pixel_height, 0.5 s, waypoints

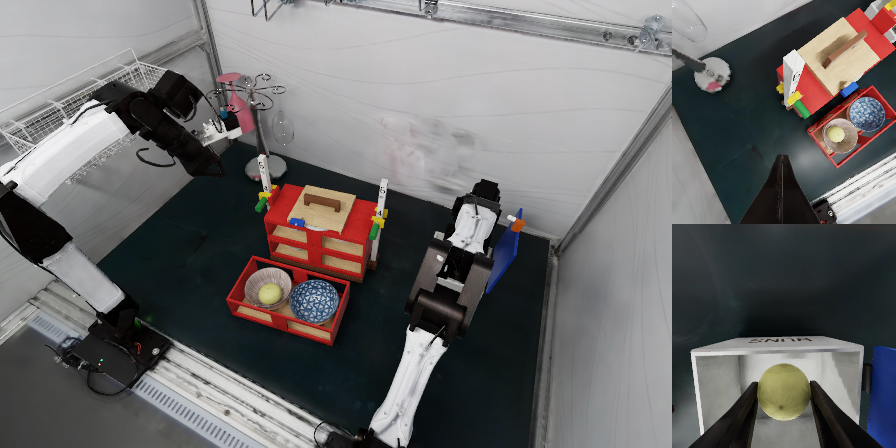R 319 736 582, 16 94 31, 92 -3 -40, 56. L -262 526 648, 41 87 27, 57 -1 -82, 0. Camera 817, 0 73 68, 100 0 0

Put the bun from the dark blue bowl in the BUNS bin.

R457262039503500498496 L220173291500500500500
